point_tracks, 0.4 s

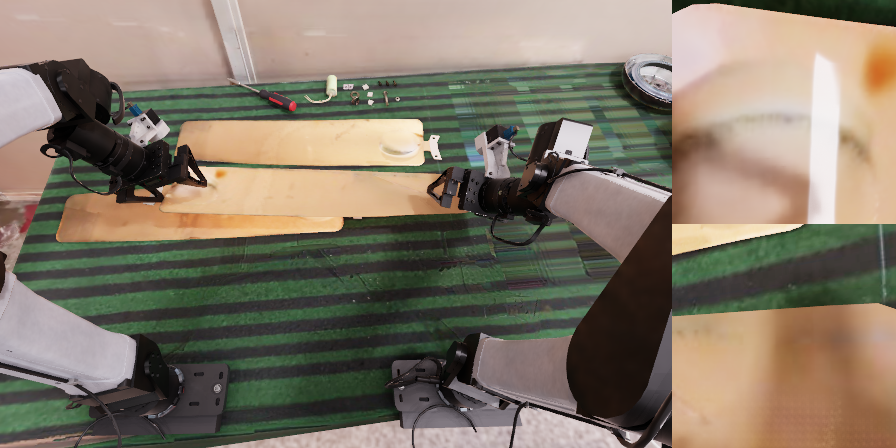R 220 -54 599, -36 -10 93, 91 19 38, 95. L -283 -63 575, 32 32 89, 94 -25 -24, 95. Camera 587, 1 -46 -89
0: (508.2, 196.6, 0.488)
1: (428.7, 188.2, 0.577)
2: (475.5, 201.7, 0.620)
10: (117.1, 154.9, 0.468)
11: (205.6, 180.0, 0.561)
12: (153.8, 197.6, 0.589)

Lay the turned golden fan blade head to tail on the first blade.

0: (464.9, 185.2, 0.475)
1: (384.1, 175.4, 0.545)
2: (429.5, 188.2, 0.606)
10: (88.0, 157.1, 0.458)
11: (187.8, 176.6, 0.533)
12: (146.0, 199.5, 0.580)
